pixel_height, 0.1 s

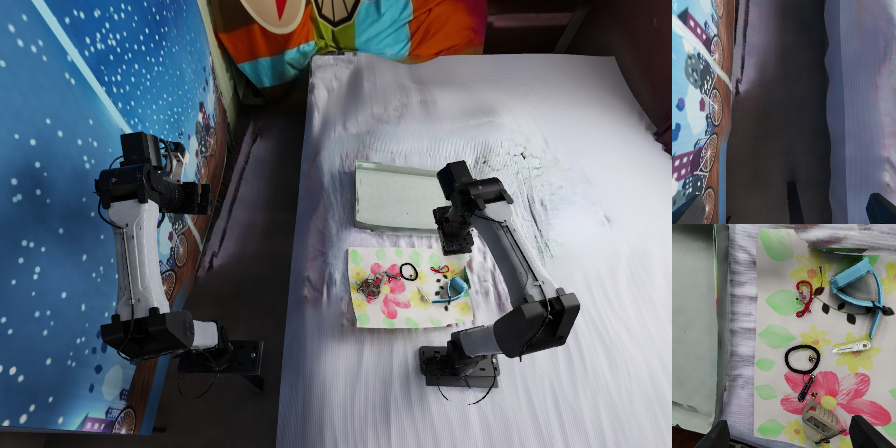R 274 777 442, 4 98 18, 12 17 -98, 72. L -337 671 479, 2 87 49, 100 0 -3, 95. Camera 981, 0 85 53, 100 0 0

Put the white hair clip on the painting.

R446239204500500499501
